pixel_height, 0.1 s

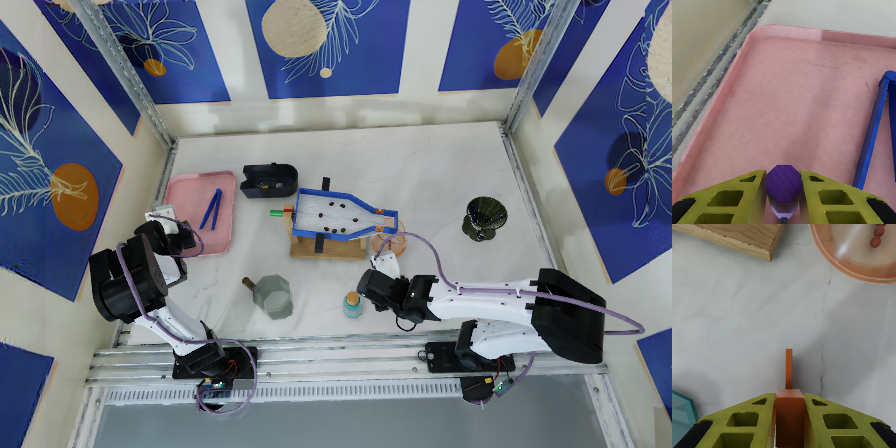R 74 892 346, -16 83 54, 96 1 27, 12. L -495 877 541, -21 46 86, 97 -2 24, 14. Camera 935, -4 86 52, 100 5 0

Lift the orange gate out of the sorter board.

R384287042502502500488 L179227056501498502486
